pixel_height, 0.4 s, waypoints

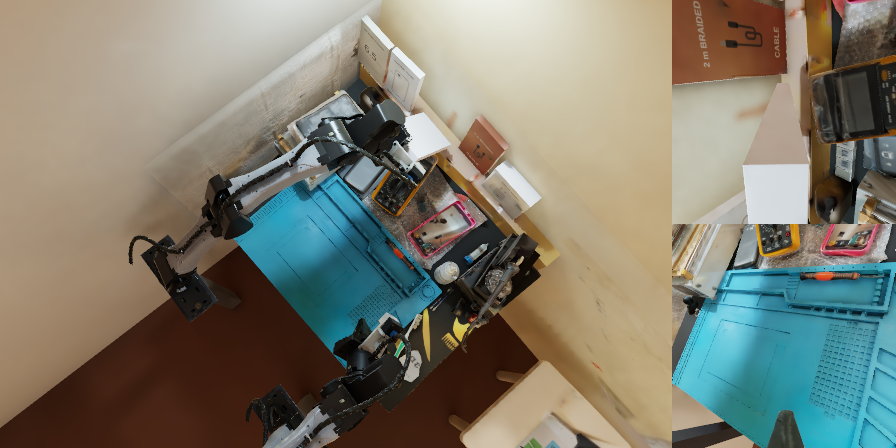R 53 1246 43, 5 63 78, 78 46 -42, 0. L 150 1161 438, 63 72 30, -58 69 -43, 10. Camera 1392, 0 98 21, 100 0 0

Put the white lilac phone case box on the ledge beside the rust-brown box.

R362324146501500501500 L408135242501500495490
